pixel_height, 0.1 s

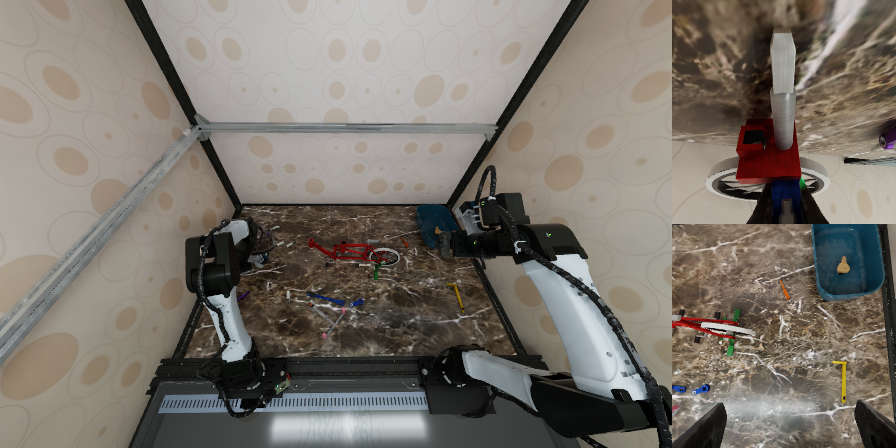R 349 495 336, -4 85 52, 100 5 1, 93. L -399 746 372, -51 81 -30, 51 0 -86, 13. Camera 793, 1 76 65, 100 -1 0

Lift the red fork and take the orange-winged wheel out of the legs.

R453246297500500500500 L233273047500500500487
